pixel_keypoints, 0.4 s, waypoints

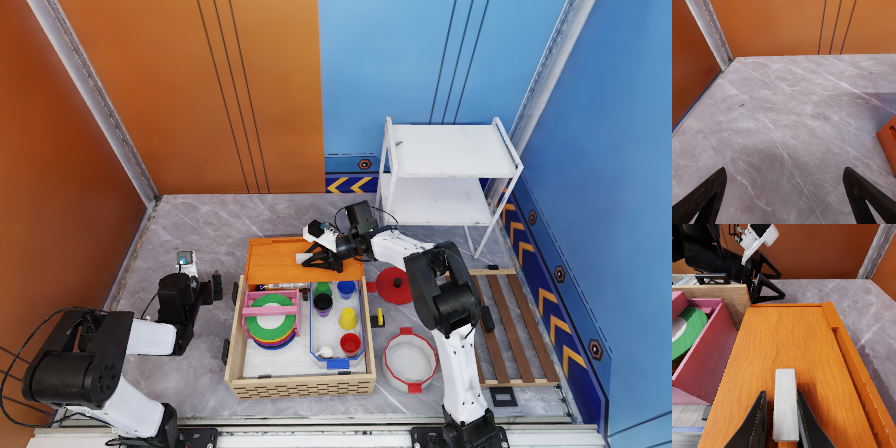R -77 92 940, -92 29 27, -4 -75 66, 23. L -369 137 955, -16 -41 90, 99 -5 15, 97. Camera 891, -1 -65 -76

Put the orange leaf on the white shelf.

R513535493470564496470548491 L352618500
